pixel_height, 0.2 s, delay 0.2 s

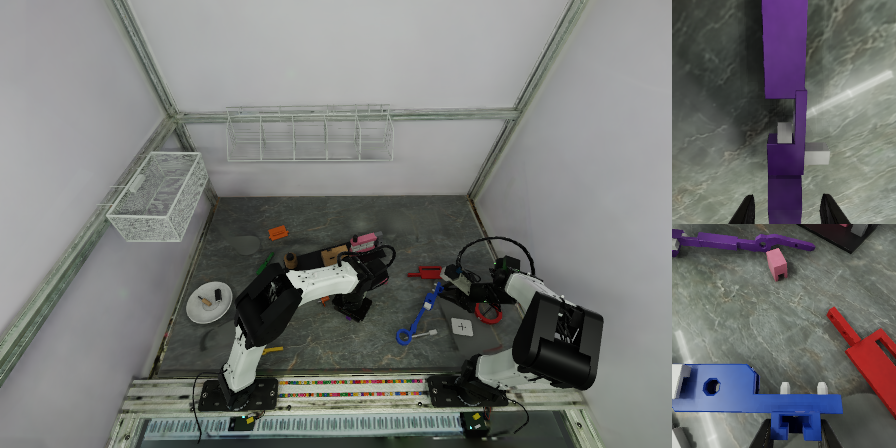R 348 792 380, -63 70 35, 48 0 88, 26. L 52 830 322, -1 100 -2, 87 0 -50, 40. Camera 871, 1 77 64, 100 -1 0

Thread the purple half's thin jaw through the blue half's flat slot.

R444292079500500500488 L349315035500500501501
